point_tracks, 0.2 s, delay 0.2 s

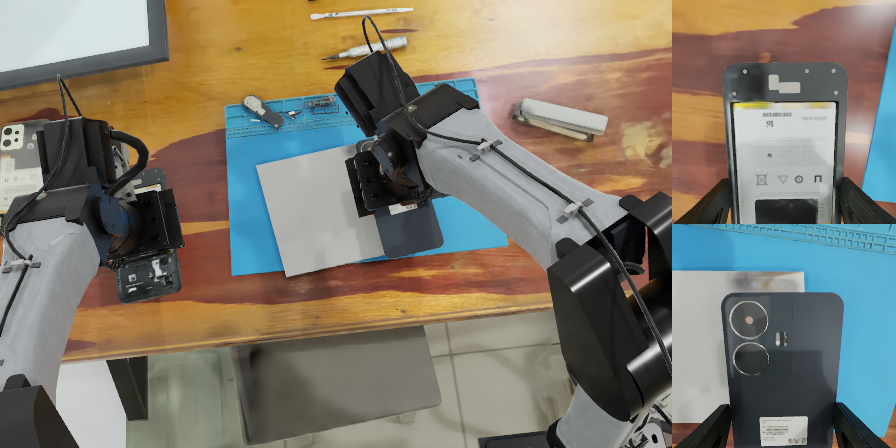R 77 -46 845, 1 14 99, 97 -24 3, 73. L -239 9 839, -2 5 100, 97 -23 3, 76. Camera 845, -6 -36 -93
0: (407.6, 165.0, 0.726)
1: (361.6, 195.7, 0.843)
2: (434.8, 178.0, 0.846)
10: (109.0, 227.2, 0.719)
11: (178.6, 222.6, 0.841)
12: (101.1, 240.3, 0.838)

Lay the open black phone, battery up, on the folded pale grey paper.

0: (407.2, 161.5, 0.722)
1: (364.5, 190.3, 0.840)
2: (429.8, 174.9, 0.842)
10: (108.5, 224.5, 0.719)
11: (174.3, 220.6, 0.839)
12: (104.9, 236.5, 0.837)
